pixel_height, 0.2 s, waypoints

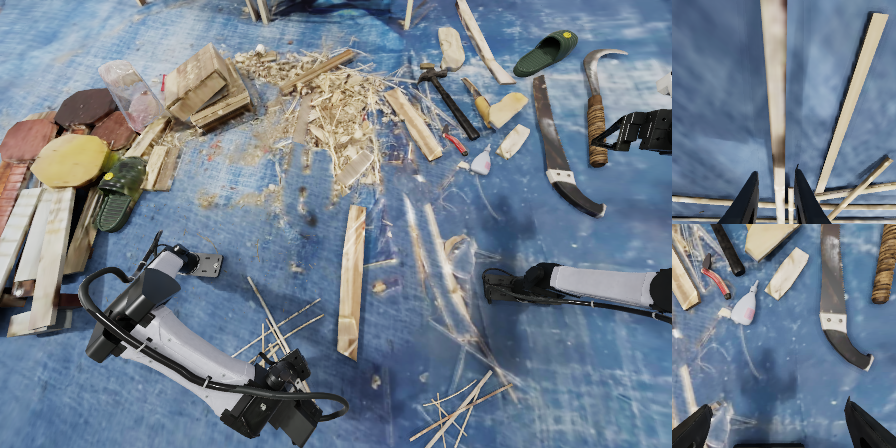R 564 420 310, 3 89 45, 99 2 -11, 92. L -138 685 -148, 1 100 -2, -83 0 -56, 23. Camera 722, -4 94 33, 100 4 0

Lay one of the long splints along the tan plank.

R624143303 L293361021502497503499
